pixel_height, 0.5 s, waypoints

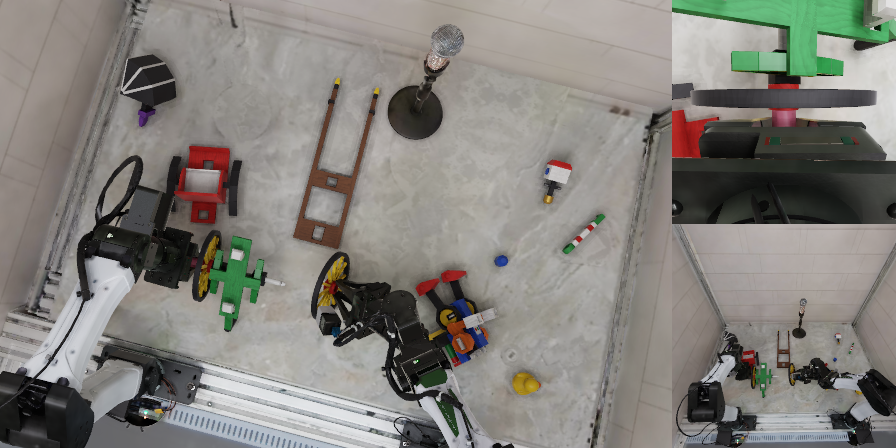R 10 1067 15, -68 55 48, -18 51 -84, 26. L -271 1050 67, 26 97 -5, -23 2 -97, 20. Camera 1139, 0 99 13, 100 0 0

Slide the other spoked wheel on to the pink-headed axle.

R313290081502493517488 L193262089500500500487
